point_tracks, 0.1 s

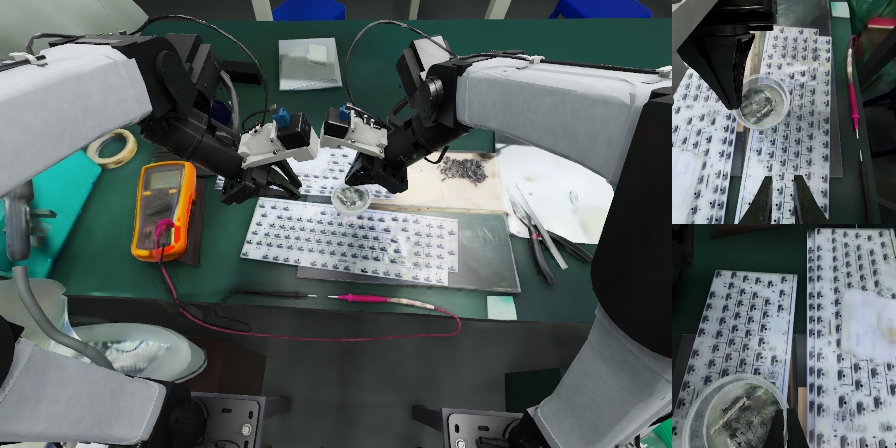R 27 -74 526, -65 34 69, 6 -87 48, 4. L -62 -50 461, 70 35 61, -6 89 -45, 16. Camera 530, -4 -46 -89
0: (410.6, 142.3, 0.444)
1: (351.8, 185.3, 0.520)
2: (352.3, 173.6, 0.532)
10: (215.3, 147.8, 0.387)
11: (291.5, 200.0, 0.453)
12: (294.4, 179.1, 0.469)

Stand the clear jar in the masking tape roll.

0: (398.0, 136.1, 0.436)
1: (338.7, 178.4, 0.512)
2: (339.3, 168.5, 0.521)
10: (225.4, 152.4, 0.393)
11: (300.6, 203.5, 0.455)
12: (303.3, 183.2, 0.471)
